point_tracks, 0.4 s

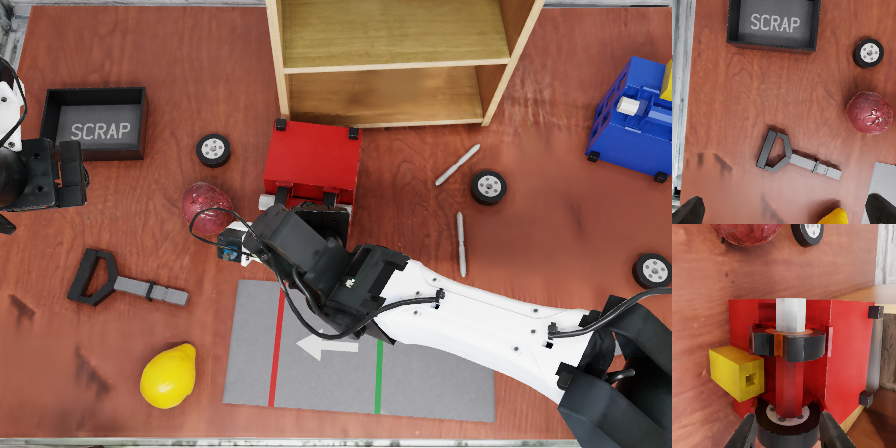R -35 -3 804, -17 -39 90, 10 -92 -38, 38. L -324 -43 676, -5 1 100, 99 -11 6, 94. Camera 855, 0 -37 -93
0: (322.9, 263.5, 0.695)
1: (306.7, 242.4, 0.815)
2: (310.4, 200.7, 0.793)
10: (-20.8, 174.0, 0.556)
11: (90.0, 178.1, 0.679)
12: (-17.8, 189.8, 0.673)

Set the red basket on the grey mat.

0: (322.8, 263.6, 0.696)
1: (306.9, 240.9, 0.815)
2: (310.7, 199.6, 0.792)
10: (-20.8, 174.2, 0.556)
11: (90.0, 178.3, 0.679)
12: (-17.7, 189.9, 0.673)
